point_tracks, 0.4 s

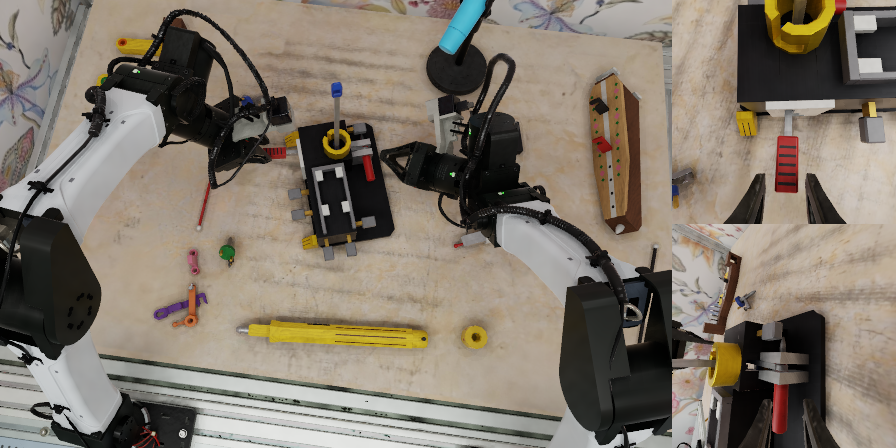R 90 -110 759, -74 -32 59, 60 6 79, 22. L -118 -120 746, 55 16 82, 14 95 -28, 29. Camera 764, -1 -25 -97
0: (456.0, 175.9, 0.689)
1: (384.0, 155.2, 0.742)
2: (397.1, 159.6, 0.776)
10: (205.1, 125.2, 0.647)
11: (264.4, 163.7, 0.739)
12: (261.7, 136.6, 0.752)

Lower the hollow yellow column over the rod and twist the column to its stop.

0: (461.3, 185.4, 0.682)
1: (386.1, 169.3, 0.734)
2: (398.1, 174.3, 0.768)
10: (201.8, 119.0, 0.628)
11: (263.6, 158.9, 0.720)
12: (261.2, 130.5, 0.732)
